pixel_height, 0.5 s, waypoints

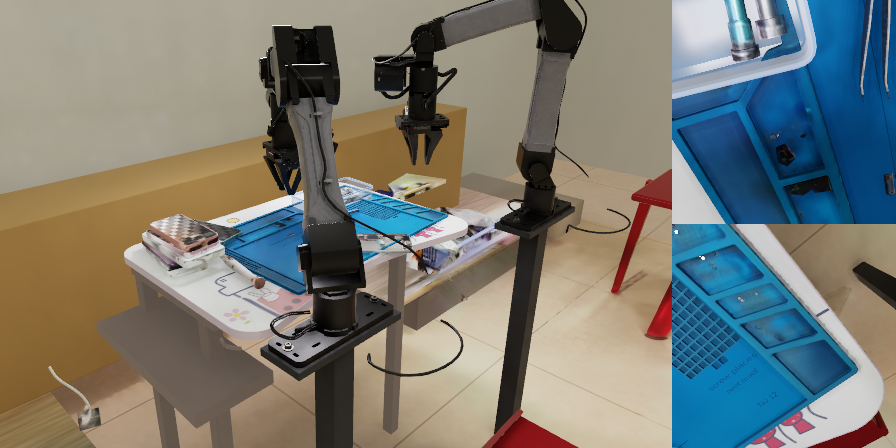R 179 346 1177, 1 100 0, 99 -1 13, 26. L -103 391 1127, 0 100 0, 49 0 -87, 33. Camera 473, 0 39 92, 100 0 0

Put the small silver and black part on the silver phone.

R420158127500500500501 L288218011501492500501
